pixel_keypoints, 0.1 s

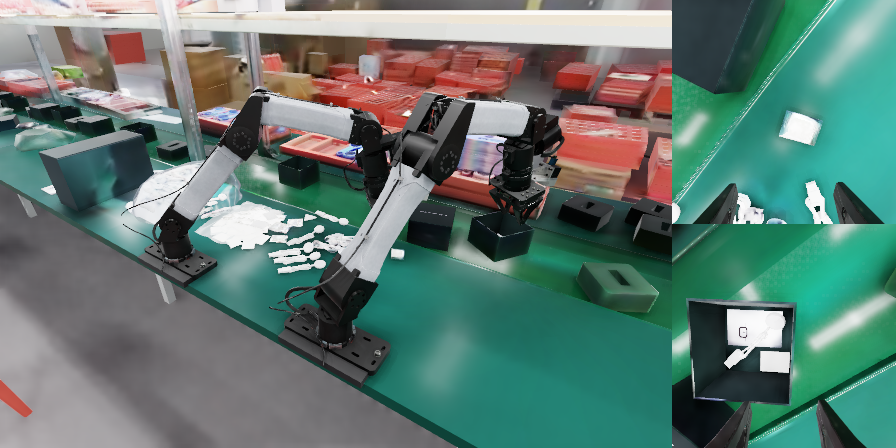R 418 -22 862, 24 74 63, 39 52 -76, 48. L 127 -1 892, 26 81 53, 11 52 -84, 70. Camera 545, -1 -86 -52

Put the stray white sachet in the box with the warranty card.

R683425503670480498688499503 L546443503557523501550493501
